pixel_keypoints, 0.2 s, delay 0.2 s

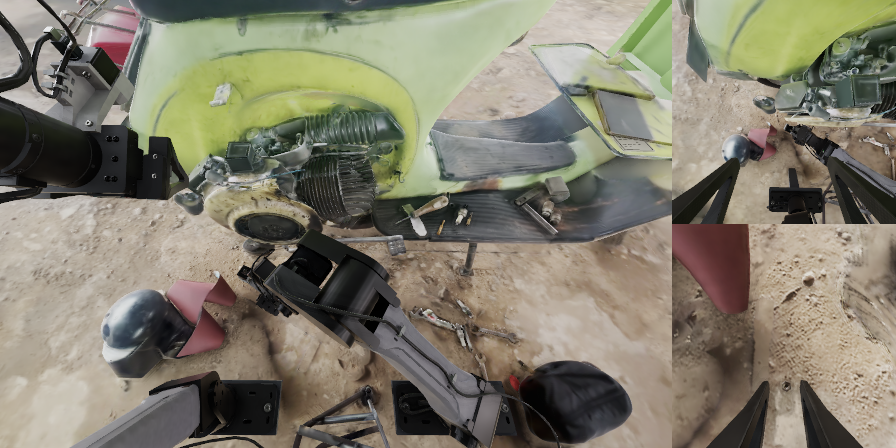R -198 205 716, -48 25 84, 43 -77 48, 34. L -251 -59 315, -2 3 100, 100 1 2, 92. Camera 747, 1 -51 -86

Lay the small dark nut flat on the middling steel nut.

R447602515431613516440594510 L196384500
